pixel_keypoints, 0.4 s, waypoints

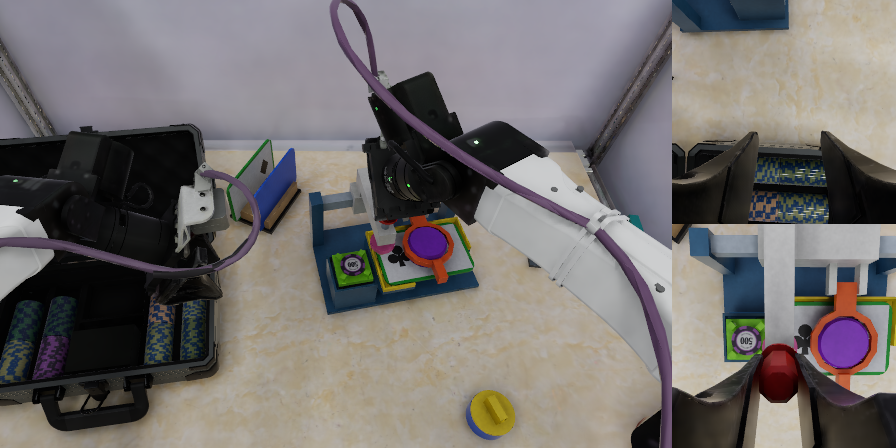R 72 -29 651, -16 -8 98, 98 -14 14, 22. L -162 67 621, 75 25 61, 21 79 -58, 46. Camera 719, 2 -61 -79

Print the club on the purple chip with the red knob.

R611471512571466511584463507 L287546500381605502378546498
